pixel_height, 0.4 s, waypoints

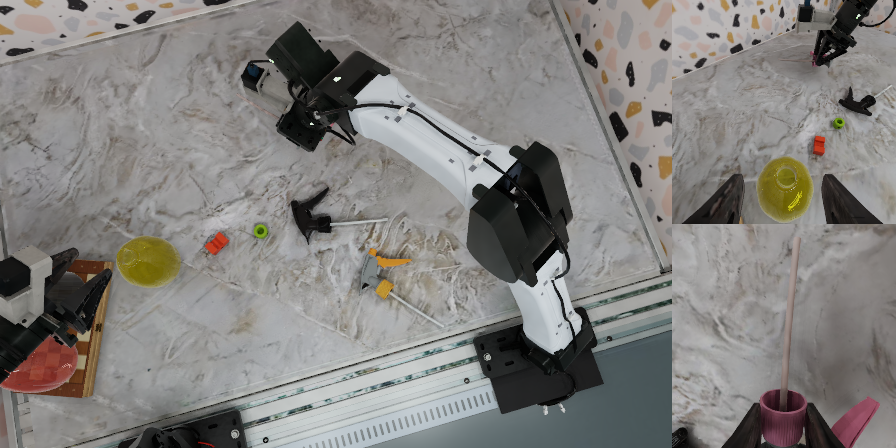R -75 695 299, -39 90 17, 44 3 90, 30. L -337 577 47, 45 44 77, 87 -1 -50, 53. Camera 764, 0 98 18, 100 0 0

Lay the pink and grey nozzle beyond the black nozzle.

R319137068505500506493 L087267187500500500500
